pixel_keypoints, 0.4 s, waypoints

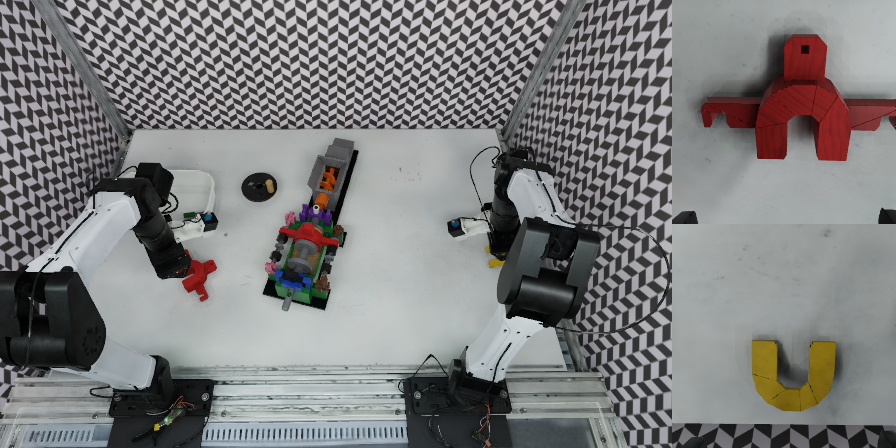R 378 40 913, 22 54 81, 2 -84 55, 75. L -355 75 862, -3 50 86, 52 75 -42, 82. Camera 880, 1 -52 -85

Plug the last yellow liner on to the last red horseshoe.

R669480495667553496658495499 L320513501348584496331528502
